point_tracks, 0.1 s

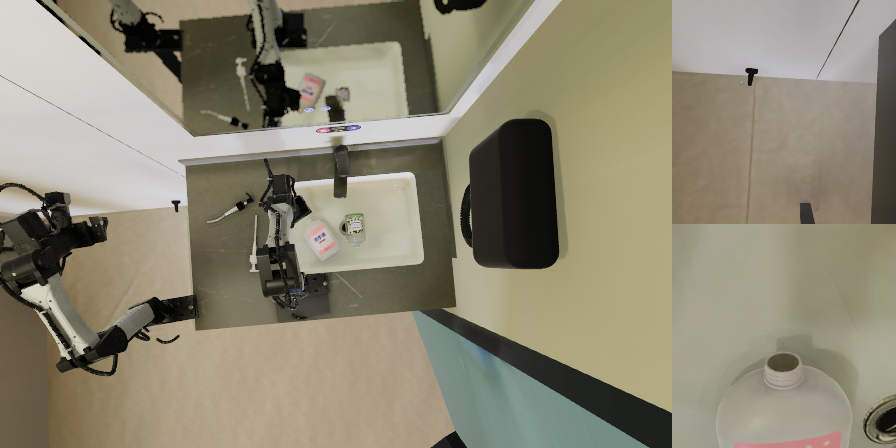R -128 -33 1320, 17 8 98, 82 -56 -10, 56. L -668 0 1015, -8 -38 92, 99 -16 2, 94. Camera 1445, 0 -10 -100
0: (288.9, 210.3, 1.203)
1: (290.3, 220.6, 1.324)
2: (308.0, 208.3, 1.317)
10: (59.9, 243.1, 0.905)
11: (107.5, 220.5, 1.017)
12: (64.7, 227.2, 1.014)

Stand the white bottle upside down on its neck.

0: (288.9, 211.5, 1.201)
1: (291.1, 222.7, 1.322)
2: (308.9, 210.2, 1.314)
10: (59.9, 243.2, 0.905)
11: (107.5, 220.6, 1.017)
12: (64.7, 227.2, 1.014)
